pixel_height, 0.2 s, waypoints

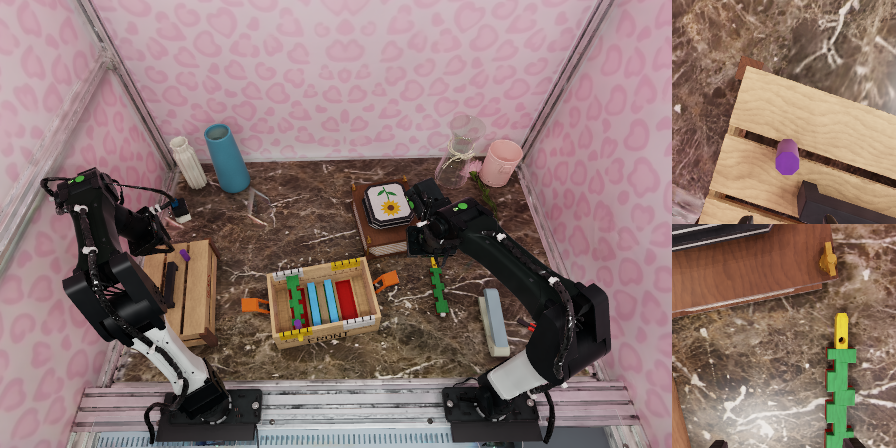R 191 776 448, 0 94 33, 100 -1 1, 51. L -411 760 456, 30 94 15, 44 0 -90, 32. Camera 940, -2 83 55, 100 2 0

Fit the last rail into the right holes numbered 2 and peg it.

R435247166505498502501 L167244179500500500499
